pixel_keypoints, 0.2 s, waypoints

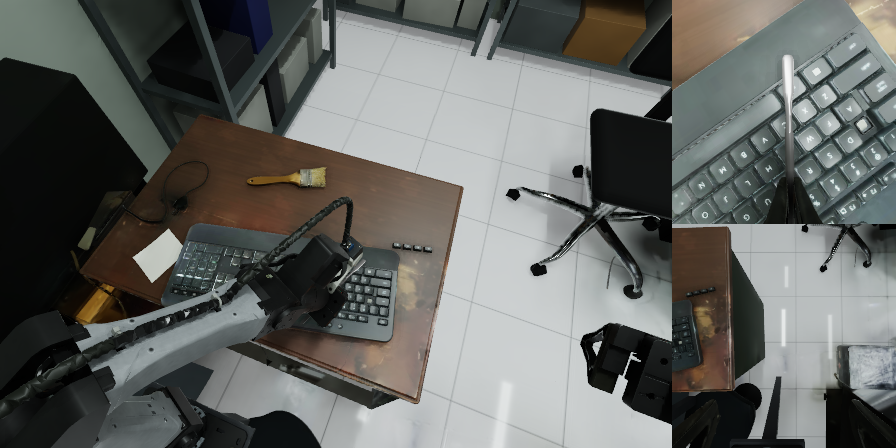R 320 145 380, 17 4 99, 93 32 -17, 93. L -8 128 684, 33 13 93, 72 60 -34, 6. Camera 705, 0 -48 -88

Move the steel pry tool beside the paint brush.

L469600487499602491492591488
